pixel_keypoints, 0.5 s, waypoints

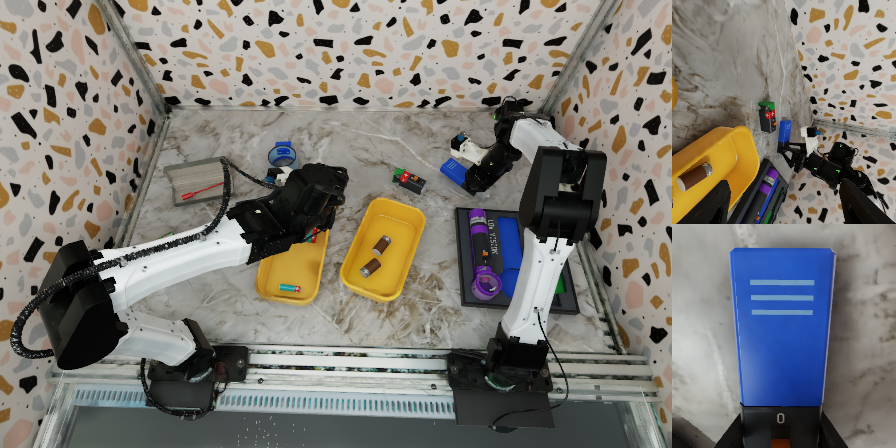R 363 -105 998, -11 37 92, 74 -59 32, 44. L 0 -74 764, 39 -42 82, 27 -80 -54, 73. Camera 842, -2 -50 -87

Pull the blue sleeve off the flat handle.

R640393374597414393607388381 L458388498513374501497446459
